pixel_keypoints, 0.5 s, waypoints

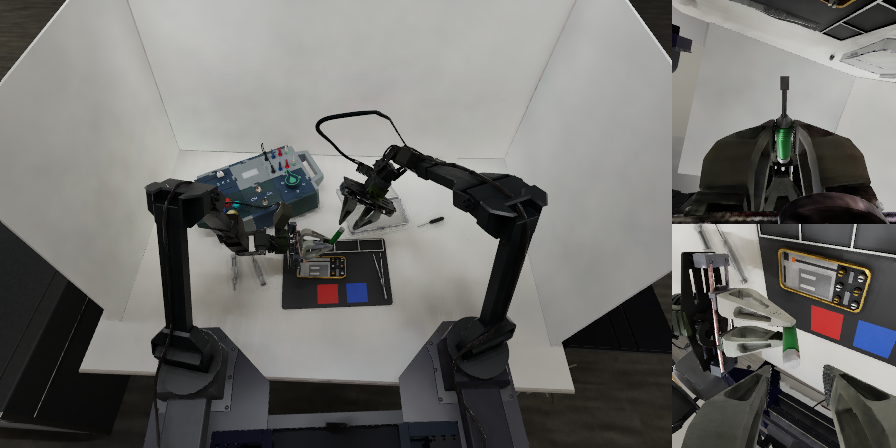R 33 -2 928, -54 71 46, 83 35 43, 35. L -22 52 963, 98 1 21, -16 -61 77, 14. Camera 961, 0 -55 -84

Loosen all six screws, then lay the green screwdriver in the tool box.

R525472527491518528507527524 L445530500491527495493533505
